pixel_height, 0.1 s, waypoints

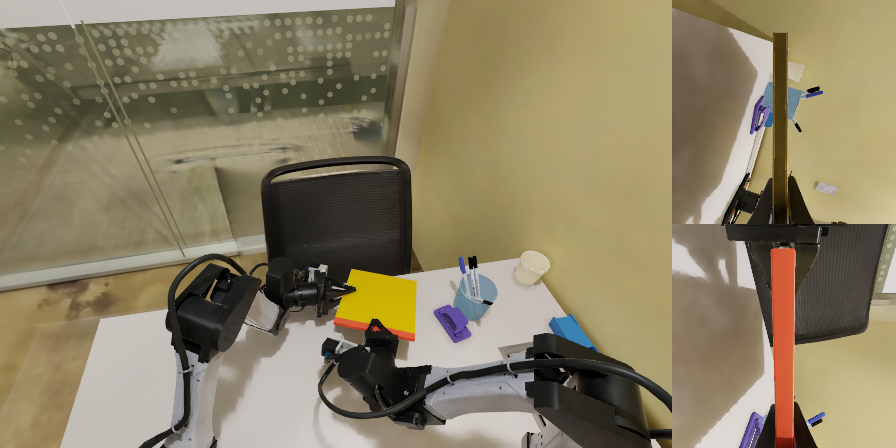R 88 703 379, 1 32 95, 7 -95 31, 7. L 37 736 489, 97 14 18, 7 -95 32, 7. Camera 817, 0 71 70, 100 0 0

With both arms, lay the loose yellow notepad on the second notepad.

R385333133503516502493 L364294102502514500493
